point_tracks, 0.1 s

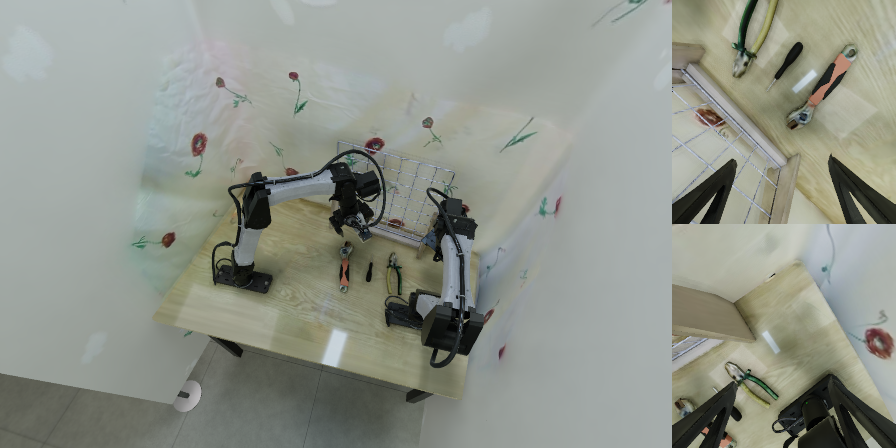R 343 98 934, 28 38 88, 59 66 -46, 91. L 61 12 1005, 18 59 79, -88 45 -15, 91. Camera 989, 0 -58 -81
0: (445.7, 242.7, 0.828)
1: (430.7, 242.7, 0.960)
2: (457.3, 267.4, 0.908)
10: (349.0, 205.0, 0.911)
11: (339.7, 235.0, 0.997)
12: (367.9, 220.2, 1.014)

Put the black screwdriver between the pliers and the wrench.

0: (445.6, 242.7, 0.828)
1: (430.5, 242.6, 0.960)
2: (457.3, 267.5, 0.908)
10: (348.5, 204.5, 0.910)
11: (339.4, 234.8, 0.995)
12: (367.7, 219.7, 1.012)
